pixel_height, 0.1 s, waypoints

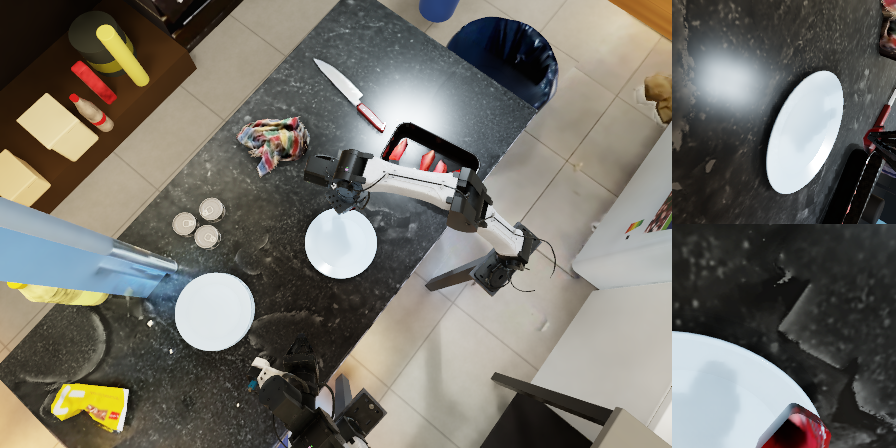R 31 1055 304, 0 100 0, 82 -1 58, 18. L -77 980 -47, -6 65 76, -7 -76 64, 19. Camera 1143, 0 97 23, 100 0 0

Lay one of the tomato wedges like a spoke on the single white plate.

R338212085500481500495 L302341162500501501501
